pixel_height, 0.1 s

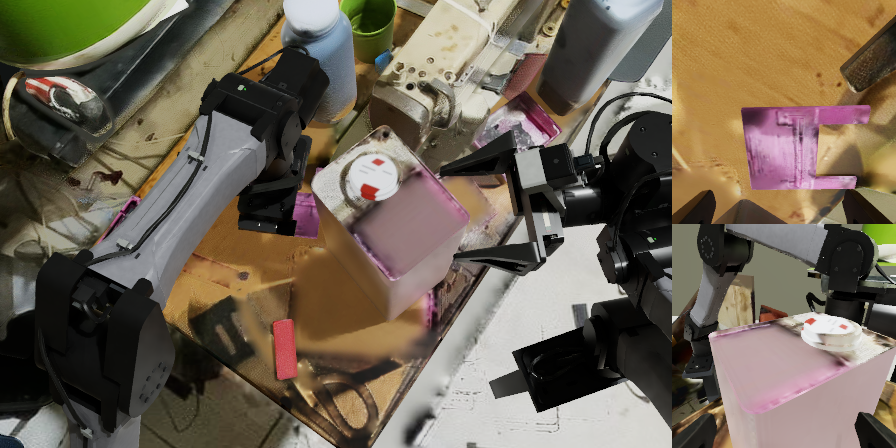R 86 636 211, -99 0 -10, -10 -1 99, 89. L -123 790 285, -5 100 1, 16 0 99, 82. Camera 853, -6 95 30, 100 6 0

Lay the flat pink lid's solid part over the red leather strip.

R460212217500500500501 L284204040499498494501
